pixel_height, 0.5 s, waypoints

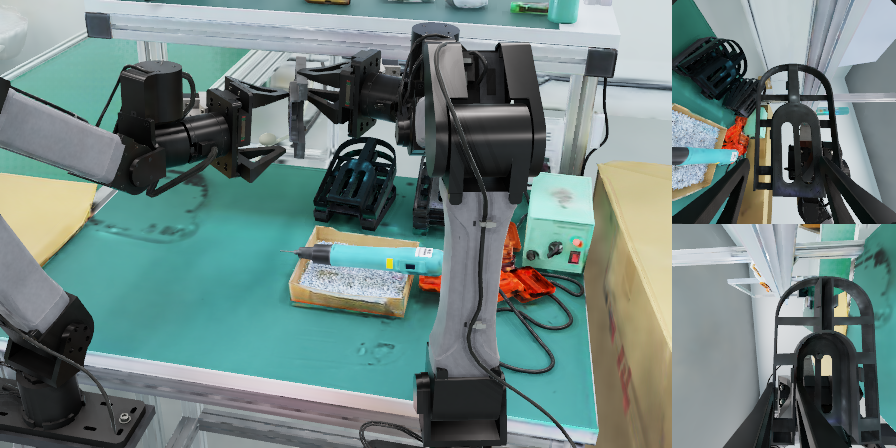R -36 367 1004, -90 -2 44, -3 100 -1, 23. L -79 418 990, 79 8 61, 8 -100 3, 76. Camera 664, 0 50 87, 100 0 0

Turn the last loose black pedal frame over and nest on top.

R306085295500499500487 L281115256501501497499
